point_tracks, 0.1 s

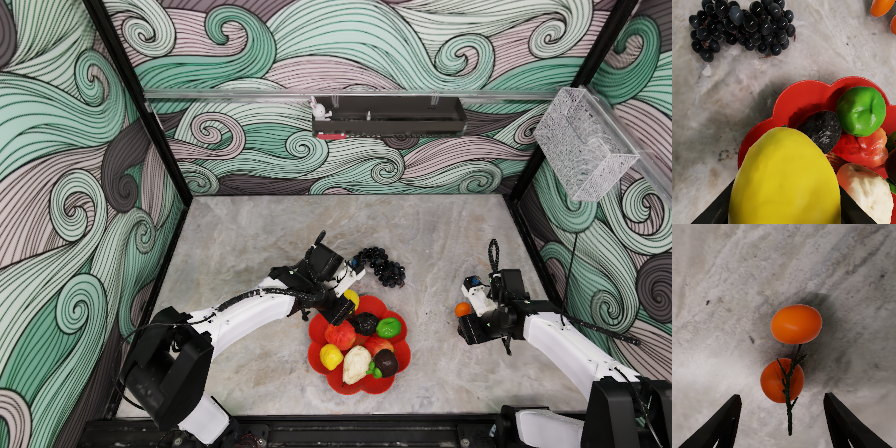R 345 260 870, -9 37 92, 96 -20 18, 68. L 16 195 848, 45 34 83, 63 54 -56, 61. Camera 883, 0 -64 -76
0: (498.8, 322.6, 0.759)
1: (457.7, 332.2, 0.863)
2: (489.3, 323.3, 0.878)
10: (318.5, 295.4, 0.749)
11: (353.4, 315.3, 0.825)
12: (332.0, 293.1, 0.871)

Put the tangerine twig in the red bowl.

0: (494.6, 324.9, 0.774)
1: (454.4, 333.6, 0.878)
2: (485.5, 324.4, 0.894)
10: (323.2, 296.2, 0.769)
11: (352.0, 308.9, 0.858)
12: (341.3, 298.1, 0.880)
